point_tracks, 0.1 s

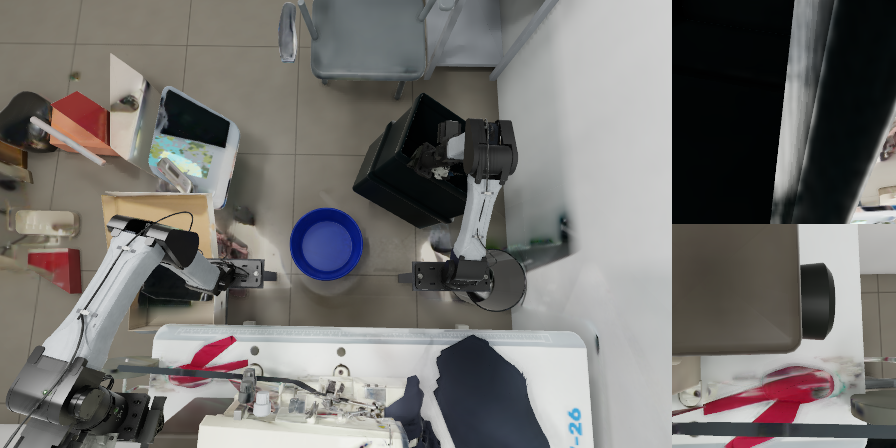R -360 354 624, -3 61 79, -100 -4 -1, 92. L 259 -209 1218, -45 -3 89, -35 93 -14, 16. Camera 1705, 0 -16 -99
0: (98.9, 410.7, 0.529)
1: (164.7, 424.8, 0.624)
2: (101.0, 422.8, 0.623)
10: (435.2, 158.9, 1.111)
11: (409.3, 168.3, 1.216)
12: (412.6, 158.9, 1.221)

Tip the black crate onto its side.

0: (98.9, 410.6, 0.529)
1: (164.6, 424.8, 0.624)
2: (101.0, 422.8, 0.623)
10: (436.2, 151.7, 1.097)
11: (407.9, 159.6, 1.196)
12: (410.0, 154.7, 1.201)
